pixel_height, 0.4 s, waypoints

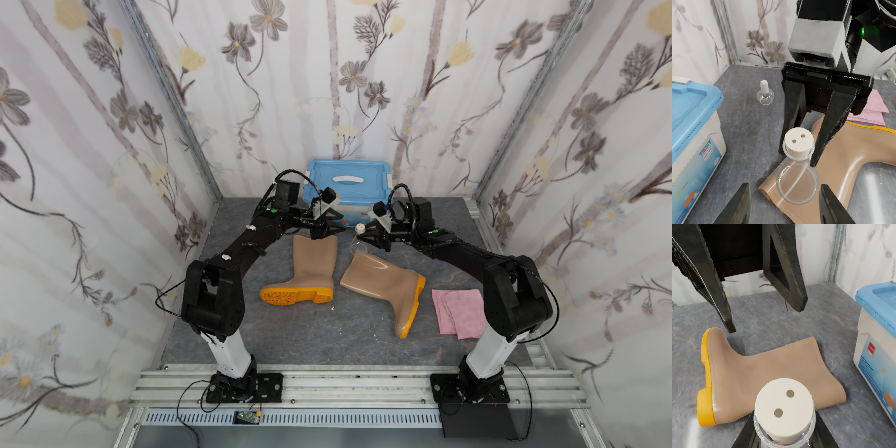R 77 671 522, -93 30 22, 24 5 97, 31. L 8 624 526, 91 37 17, 18 0 -98, 45. Camera 882, -1 77 64, 100 1 0

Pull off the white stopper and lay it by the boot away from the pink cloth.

R361232219504494503489 L344225262498512499499
